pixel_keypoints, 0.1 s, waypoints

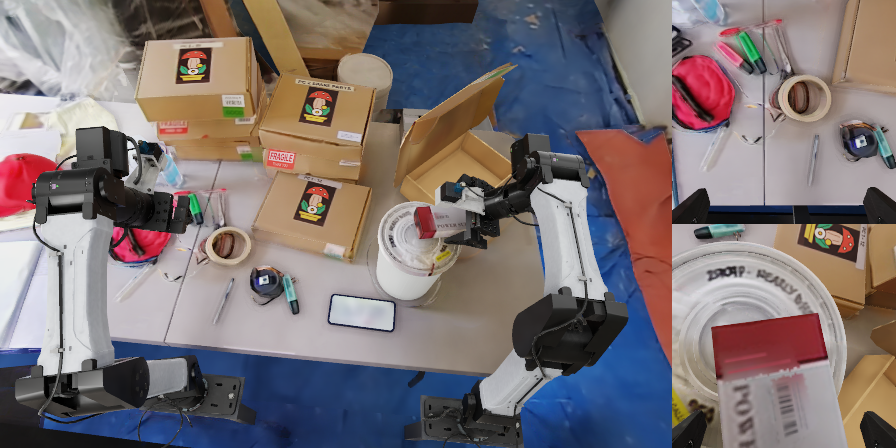R 235 -11 798, -60 25 76, 9 -93 37, 95. L -327 -16 730, 1 10 99, 99 10 -2, 95. Camera 916, 2 -51 -86

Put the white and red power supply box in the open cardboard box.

R667467500614529501612457499 L293473500
